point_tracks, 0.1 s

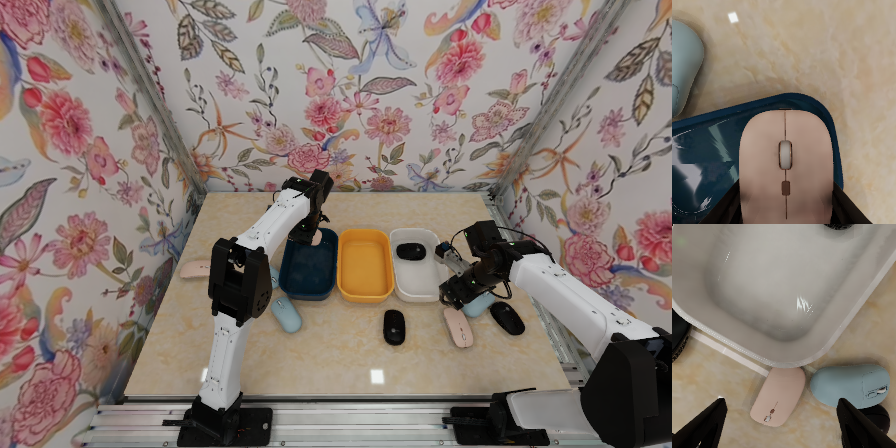R 313 177 738, -10 48 87, 85 -42 33, 80. L -98 30 852, -17 39 90, 30 -85 43, 55. Camera 793, 0 -64 -77
0: (480.5, 277.0, 0.633)
1: (441.6, 301.4, 0.721)
2: (468.5, 282.3, 0.754)
10: (307.0, 217.7, 0.743)
11: (308.0, 223.4, 0.868)
12: (299.4, 244.9, 0.836)

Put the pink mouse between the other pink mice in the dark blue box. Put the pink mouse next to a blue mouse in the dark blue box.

0: (492.0, 299.2, 0.612)
1: (448.3, 311.8, 0.714)
2: (484.9, 304.5, 0.726)
10: (318.1, 214.2, 0.762)
11: (311.8, 227.5, 0.874)
12: (310.5, 237.2, 0.859)
